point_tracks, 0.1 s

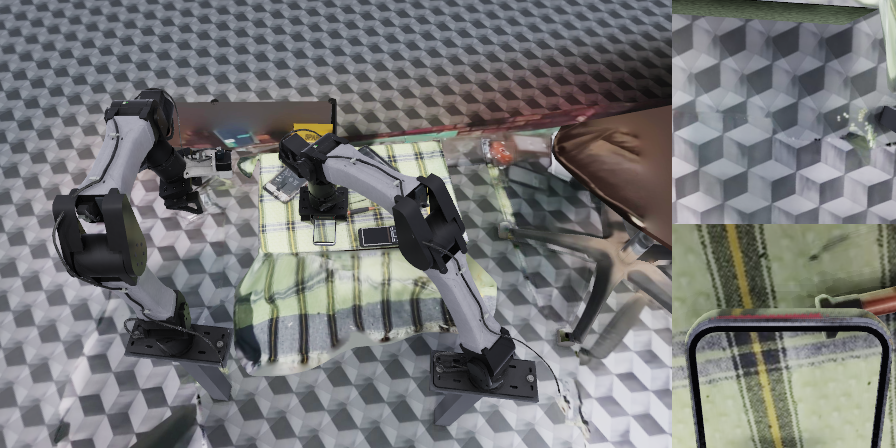R -25 -10 1118, 1 45 89, 100 1 -2, 52. L -288 -60 1035, 27 47 84, 15 84 -52, 70. Camera 1015, 0 -52 -86
0: (323.2, 192.3, 1.011)
1: (309.0, 219.2, 1.118)
2: (341.1, 219.6, 1.117)
10: (165.3, 162.0, 0.934)
11: (197.8, 213.1, 1.011)
12: (197.4, 178.2, 1.058)

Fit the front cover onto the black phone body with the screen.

0: (333.5, 190.0, 1.012)
1: (321.2, 212.6, 1.125)
2: (350.3, 220.2, 1.114)
10: (165.3, 161.9, 0.934)
11: (197.7, 213.2, 1.011)
12: (197.5, 178.1, 1.058)
